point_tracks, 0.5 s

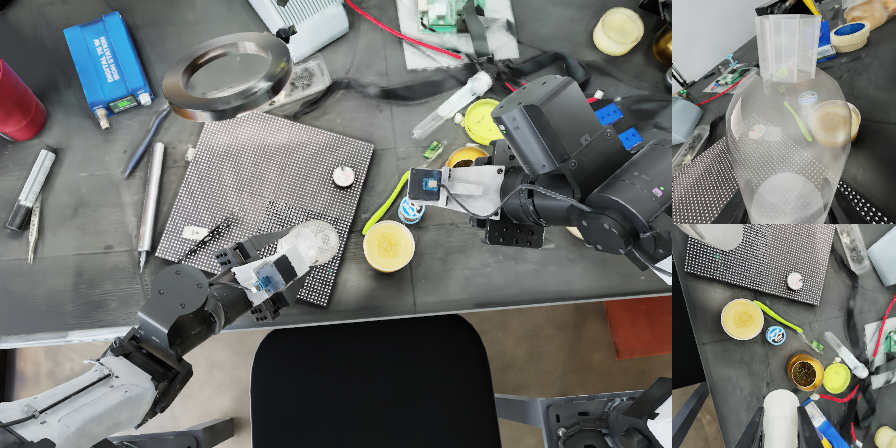R 150 -32 647, -33 -4 94, 9 -100 0, 24. L -48 32 741, 74 -50 46, 52 85 10, 50. Camera 820, 0 -26 -97
0: (541.3, 193.9, 0.534)
1: (468.1, 215.2, 0.648)
2: (471.9, 175.5, 0.647)
10: (220.5, 301.6, 0.686)
11: (312.6, 272.1, 0.744)
12: (284.0, 225.7, 0.737)

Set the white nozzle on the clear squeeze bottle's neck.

0: (442.9, 185.5, 0.506)
1: (389.9, 224.9, 0.616)
2: (364.4, 199.2, 0.609)
10: (222.1, 293.8, 0.680)
11: (312.5, 257.0, 0.735)
12: (284.0, 215.7, 0.727)
